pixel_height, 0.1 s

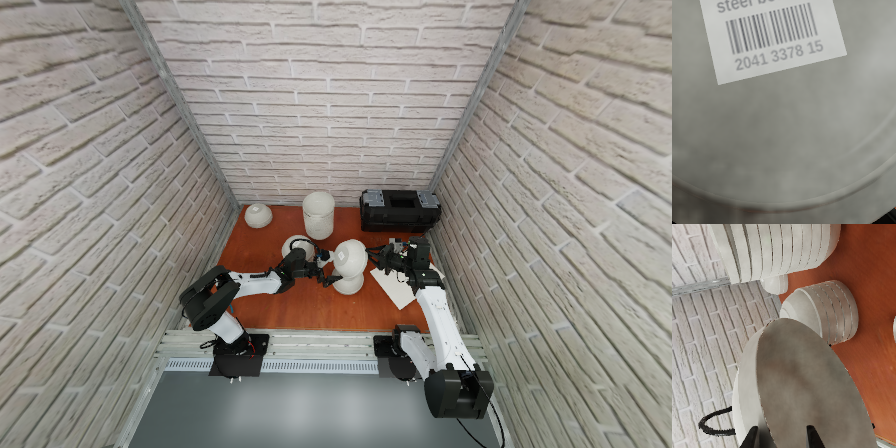R 131 623 377, -77 35 53, 20 93 -31, 23. L 14 720 369, 95 23 22, 22 1 -97, 93. Camera 877, 1 77 64, 100 -1 0

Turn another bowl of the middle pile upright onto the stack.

R364250271494516515501 L337257240508508477501
